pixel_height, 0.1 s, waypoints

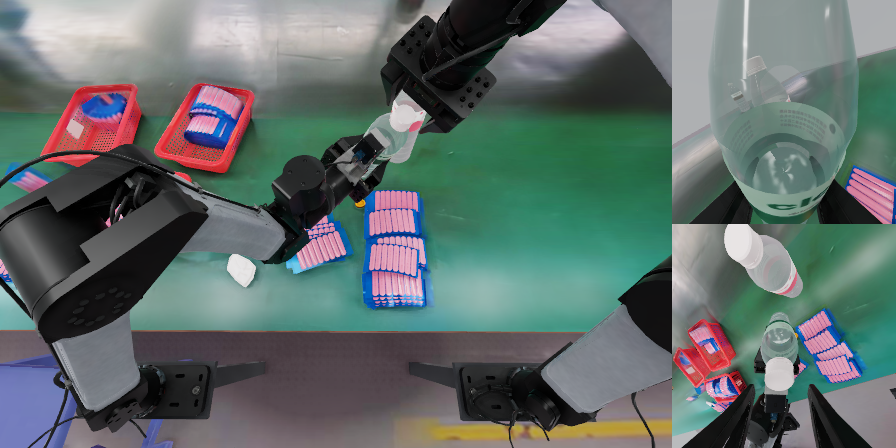R 96 283 290, -16 95 27, 74 30 -60, 55. L 70 419 339, 68 3 73, 68 35 -65, 53. Camera 553, -1 91 41, 100 1 0

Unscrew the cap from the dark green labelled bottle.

R406113261503499501499 L376149134500500500459
